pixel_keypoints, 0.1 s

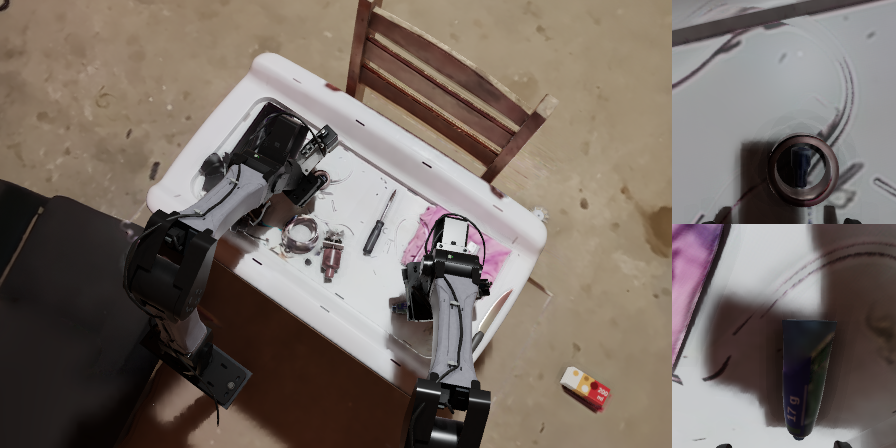R 146 139 1188, -16 27 95, 10 96 -26, 47. L -58 -93 1261, 32 -3 95, 67 71 -21, 58. Camera 1228, 0 -29 -96

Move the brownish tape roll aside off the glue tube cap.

R595596507573593505576641504 L450428504487450503464413503
